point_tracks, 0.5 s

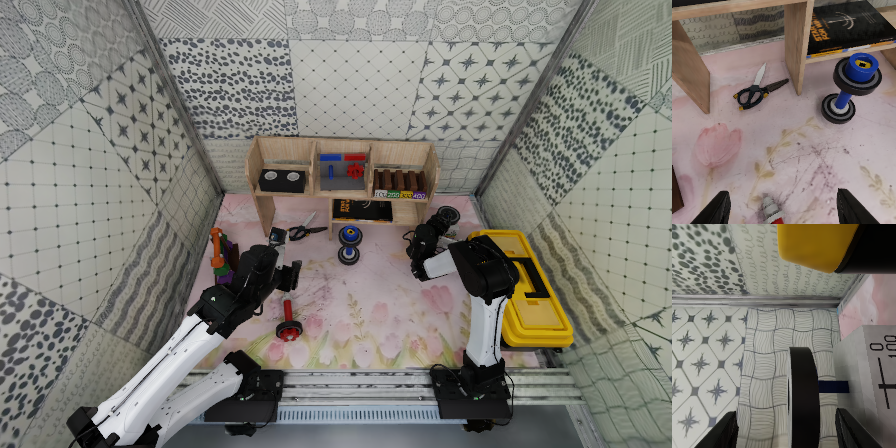R 380 -9 948, 71 -54 45, 0 64 77, 63. L -133 98 725, 22 -26 94, 96 24 -16, 68. Camera 881, 1 -62 -78
0: (426.1, 241.1, 0.894)
1: (449.3, 213.4, 0.916)
2: (441.8, 228.9, 0.980)
10: (264.9, 281.4, 0.612)
11: (301.6, 265.3, 0.718)
12: (270.8, 256.6, 0.732)

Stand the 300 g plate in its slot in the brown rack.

0: (427.2, 238.7, 0.901)
1: (449.3, 214.1, 0.933)
2: (444.1, 224.3, 0.976)
10: (264.9, 281.4, 0.612)
11: (301.8, 265.3, 0.718)
12: (270.7, 256.6, 0.732)
